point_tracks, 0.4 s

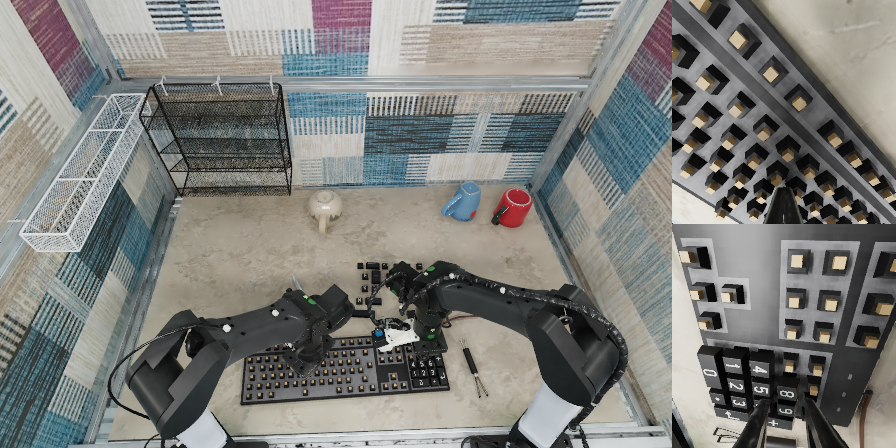R 193 285 865, 4 74 67, -8 -66 74, 26. L -56 316 865, 0 65 76, 66 -57 49, 0. Camera 899, -2 -63 -78
0: (428.3, 320.3, 0.784)
1: (424.6, 360.4, 0.848)
2: (419.5, 341.9, 0.882)
10: (308.1, 342.4, 0.773)
11: (314.3, 361.2, 0.870)
12: (308.1, 367.9, 0.860)

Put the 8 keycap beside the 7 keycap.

0: (427.4, 321.5, 0.793)
1: (423.3, 362.1, 0.855)
2: (418.7, 343.4, 0.890)
10: (310.1, 344.4, 0.786)
11: (316.9, 361.8, 0.883)
12: (310.8, 368.4, 0.874)
